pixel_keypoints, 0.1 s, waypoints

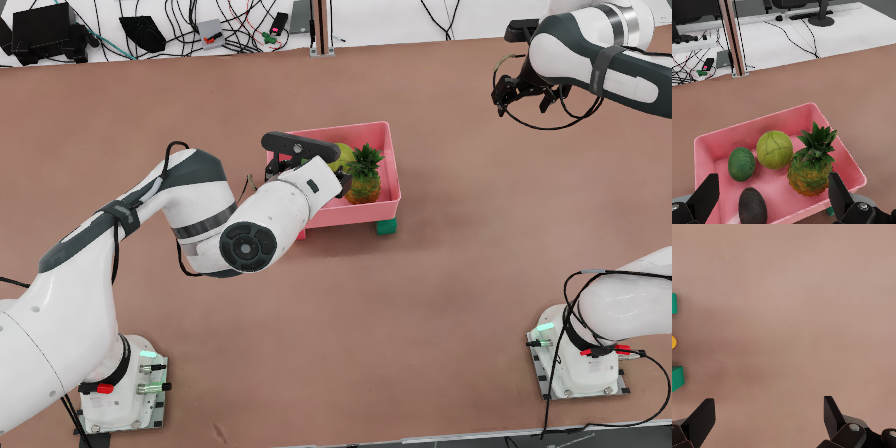R 401 -242 992, 2 45 89, 100 -9 2, 89. L -34 -112 878, 22 -41 88, 96 22 -14, 89. Camera 1115, -2 -45 -89

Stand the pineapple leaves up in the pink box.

R704273500660337500707331500 L457447492505430496448411496
